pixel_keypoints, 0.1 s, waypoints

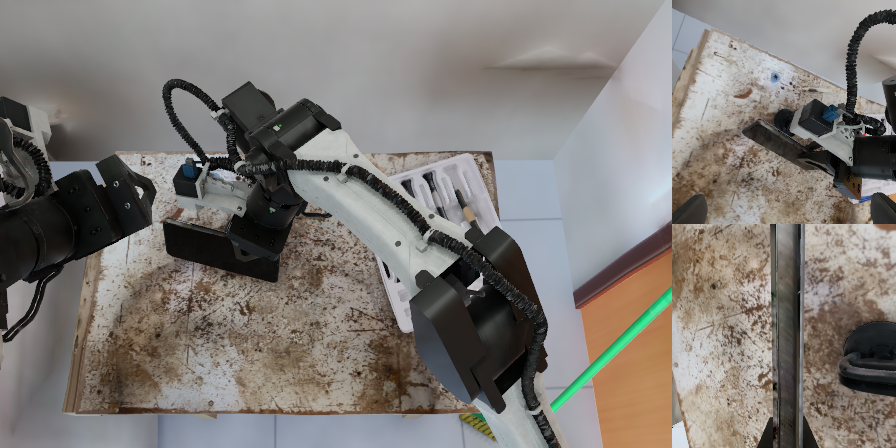R -118 34 770, -42 54 73, 22 -71 66, 10. L -227 -16 589, 17 -23 96, 89 -39 -25, 93. Camera 814, 0 -38 -93

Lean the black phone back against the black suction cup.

R445464526415548534419530524 L159502425296469467175491428
